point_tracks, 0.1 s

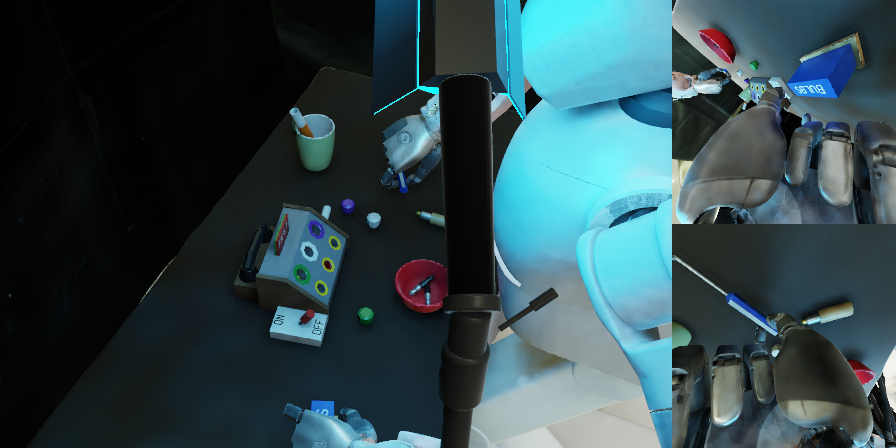R 136 -83 1357, 1 49 87, 100 -5 2, 13, tips -38 -90 194, -35 -108 193, -20 -80 96, 0 -81 91, 19 -87 80. L -18 277 948, 2 13 99, -100 2 2, 51, tips -47 71 200, -45 132 200, -19 77 100, 2 78 95, 21 84 84. Camera 984, 0 -68 -73
0: (407.7, 148.3, 1.253)
1: (394.6, 183.7, 1.357)
2: (410.8, 182.8, 1.358)
3: (-0.038, -0.090, 0.194)
4: (-0.035, -0.108, 0.193)
5: (-0.020, -0.080, 0.096)
6: (0.000, -0.081, 0.091)
7: (0.019, -0.087, 0.080)
10: (319.7, 435.0, 0.829)
11: (298.4, 419.5, 0.948)
12: (348.5, 419.0, 0.947)
13: (-0.047, 0.071, 0.200)
14: (-0.045, 0.132, 0.200)
15: (-0.019, 0.077, 0.100)
16: (0.002, 0.078, 0.095)
17: (0.021, 0.084, 0.084)

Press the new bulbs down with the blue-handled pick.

0: (397.9, 134.2, 1.252)
1: (393.2, 180.8, 1.340)
2: (403.2, 180.5, 1.339)
4: (-0.035, -0.109, 0.193)
10: (314.3, 414.0, 0.826)
11: (298.6, 397.8, 0.947)
12: (347.7, 395.8, 0.943)
13: (-0.047, 0.072, 0.200)
